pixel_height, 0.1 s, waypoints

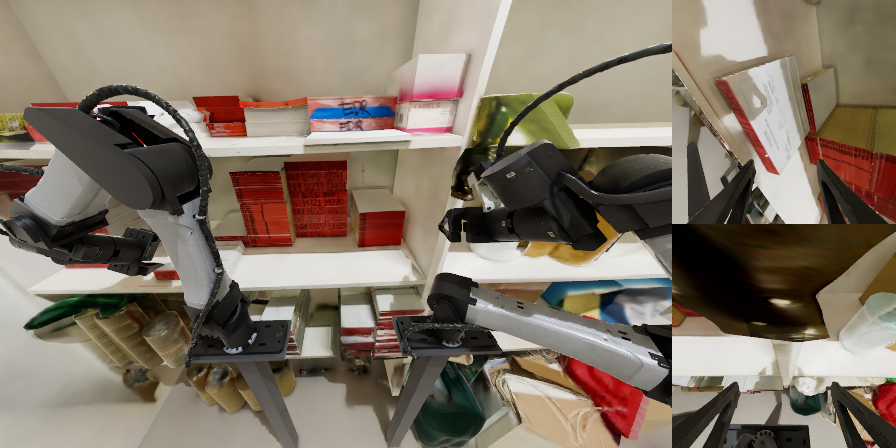R 279 219 356, -1 55 84, 100 -1 2, 93. L -478 318 405, -3 66 75, 27 -72 64, 62. Camera 443, -1 50 86, 100 2 0

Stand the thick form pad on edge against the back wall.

L147258113509499497499
